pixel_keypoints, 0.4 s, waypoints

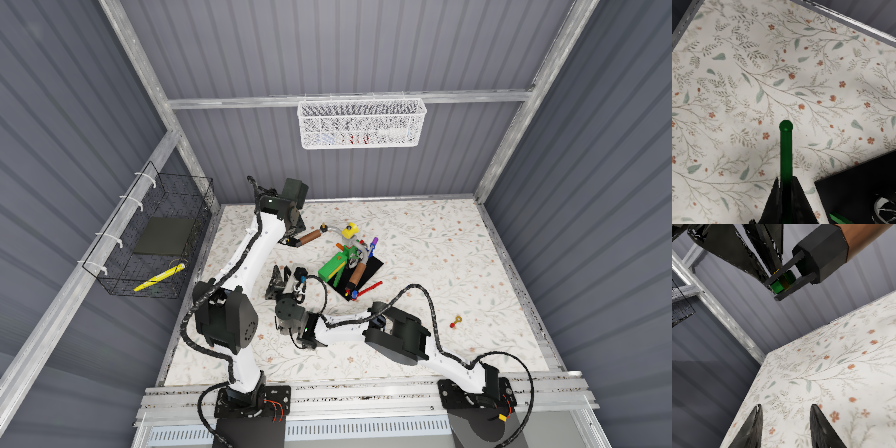R -170 139 861, -25 -77 59, 79 18 58, 33. L -160 21 863, -22 18 96, 89 -37 27, 7. Camera 898, -1 -64 -77

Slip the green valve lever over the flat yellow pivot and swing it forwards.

R451622500436566497454568503 L450501497456508498450510504
